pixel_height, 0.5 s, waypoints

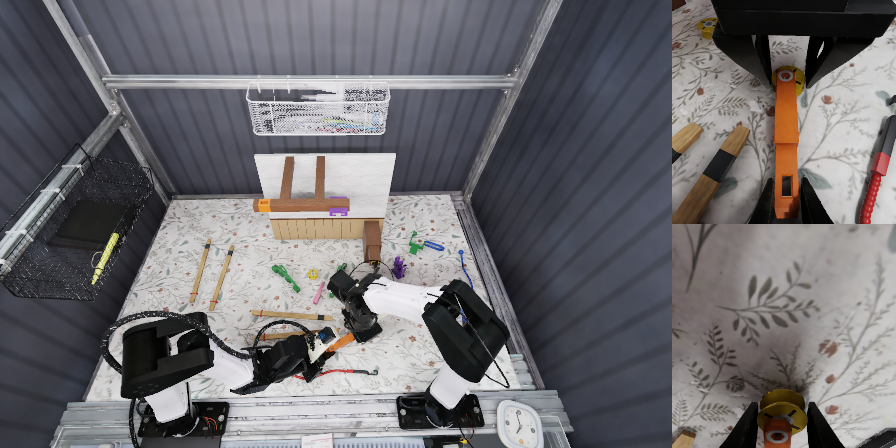R 66 870 329, 1 100 2, 52 1 -86, 32. L -20 876 282, 70 58 41, 50 1 -87, 16. Camera 891, 0 77 64, 100 0 0

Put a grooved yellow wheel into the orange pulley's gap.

R359333022499500499468 L329350014500500500499
